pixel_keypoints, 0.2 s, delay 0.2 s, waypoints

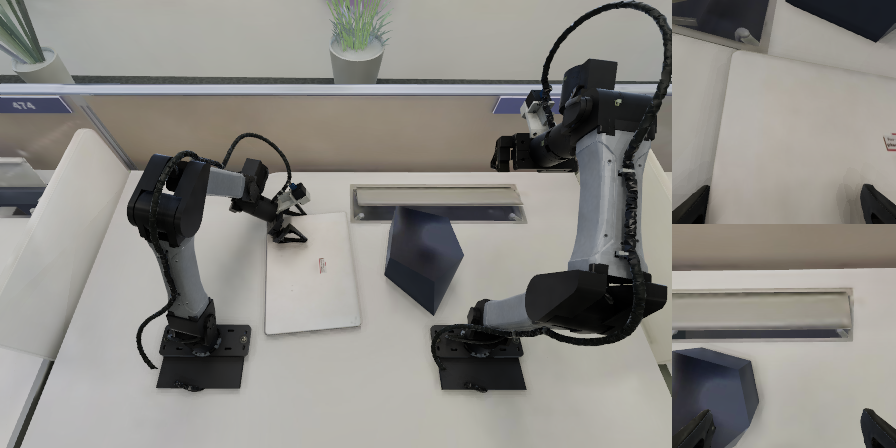R 364 -121 686, 1 8 100, 100 0 -1, 93. L -91 6 937, 80 39 46, 8 69 -72, 93. Camera 831, 0 -52 -86

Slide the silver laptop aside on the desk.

R719383500 L429500473469553454469513470
